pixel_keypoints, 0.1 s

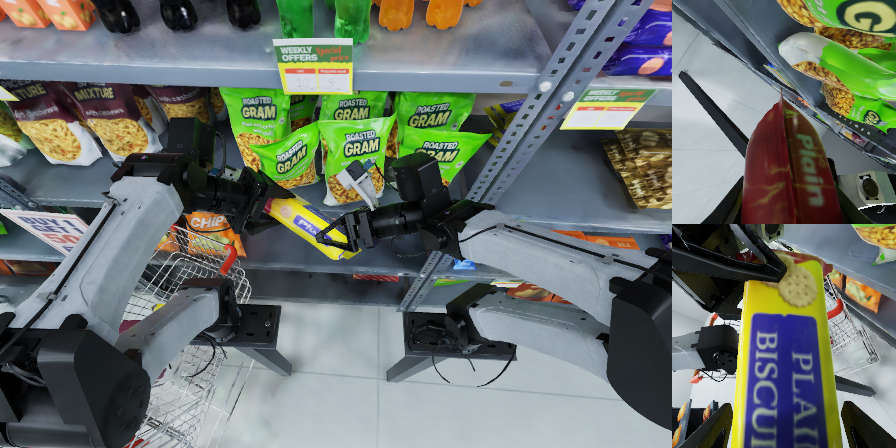R -10 16 580, -92 19 35, 32 -16 93, 78. L -101 -31 589, 69 12 71, 47 -82 -32, 54. Camera 651, 0 -51 -86

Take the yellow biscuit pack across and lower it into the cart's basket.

R557495500486520509502507492 L387460501455456503440499497
